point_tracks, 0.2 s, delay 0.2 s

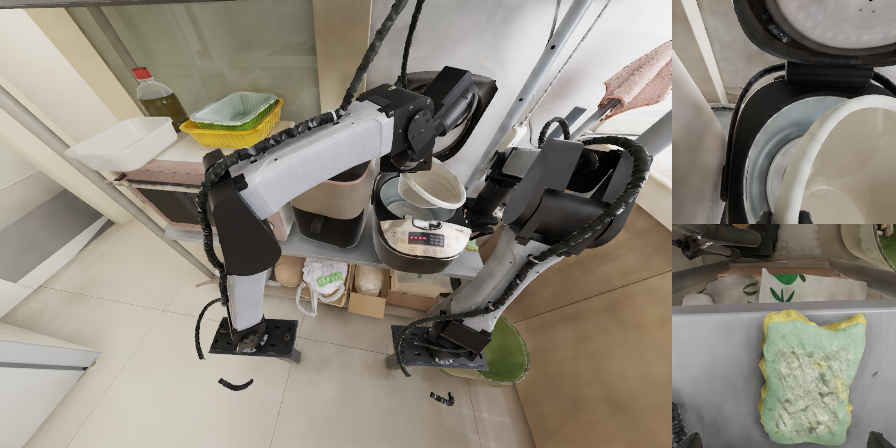R 438 12 626, 7 64 76, -19 76 -62, 80. L 161 -154 466, 23 -16 96, 97 3 -22, 14. Camera 557, -3 -65 -76
0: (487.4, 201.3, 0.534)
1: (464.1, 216.7, 0.657)
2: (471.7, 240.0, 0.594)
10: (407.9, 152.1, 0.351)
11: (408.3, 161.6, 0.463)
12: (393.9, 162.3, 0.470)

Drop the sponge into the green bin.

0: (487.5, 204.1, 0.534)
1: (464.9, 219.8, 0.656)
2: (471.6, 242.9, 0.593)
10: (407.9, 152.8, 0.352)
11: (405.1, 162.2, 0.465)
12: (396.6, 162.6, 0.469)
